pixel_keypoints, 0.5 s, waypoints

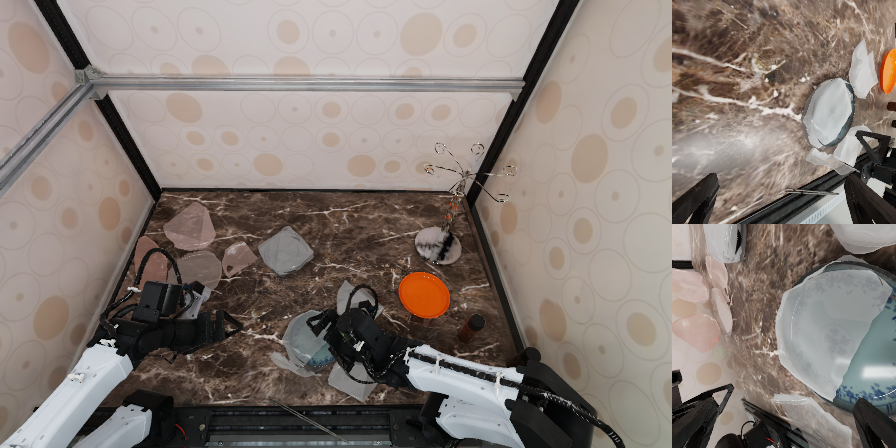R -33 268 806, -64 6 77, 51 78 36, 94. L -262 256 785, 54 26 80, 81 -41 -41, 94. Camera 893, 2 -63 -78

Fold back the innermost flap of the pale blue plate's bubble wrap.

R519681503475633504498684508 L343663499407651498373673502
